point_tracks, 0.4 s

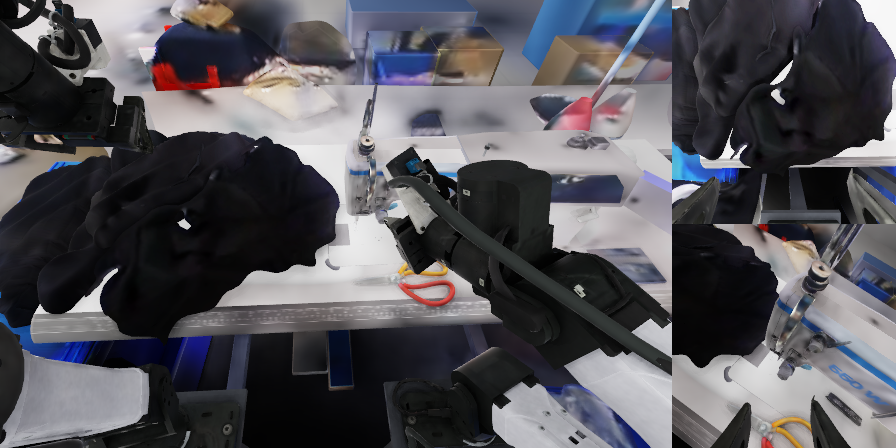R 96 -15 473, -35 -33 88, 81 -57 11, 40. L -293 -101 412, -4 23 97, 100 -1 5, 92. Camera 565, 2 -65 -76
0: (457.0, 245.4, 0.368)
1: (385.3, 225.6, 0.470)
2: (417.3, 202.4, 0.476)
10: (23.0, 83.8, 0.296)
11: (152.1, 145.4, 0.415)
12: (61.9, 145.1, 0.410)

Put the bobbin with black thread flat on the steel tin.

0: (431.1, 193.9, 0.334)
1: (369.9, 164.0, 0.434)
2: (414.4, 157.4, 0.442)
10: (23.0, 83.8, 0.296)
11: (152.1, 145.3, 0.415)
12: (61.9, 145.0, 0.410)
